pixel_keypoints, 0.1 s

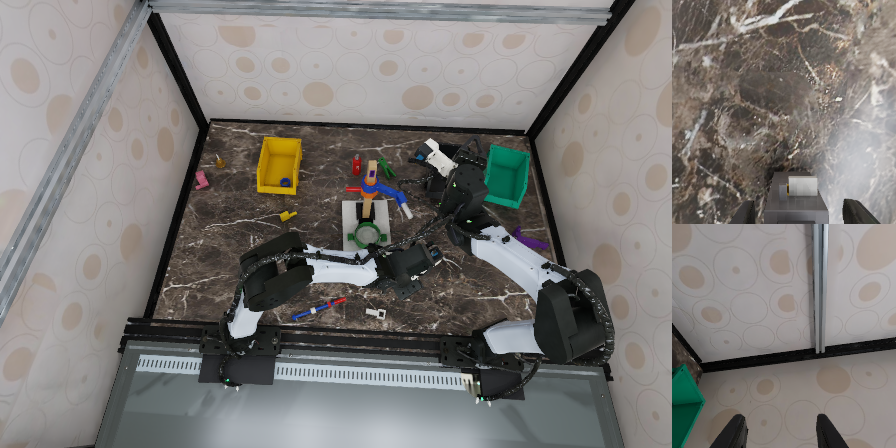R 315 -184 853, 36 -82 44, 14 -42 -90, 40. L 197 145 971, 45 21 87, 45 79 -42, 51. Camera 978, 0 -47 -89

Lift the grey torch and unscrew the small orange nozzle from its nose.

R622442500628393496638372504 L559575500579596502567566498
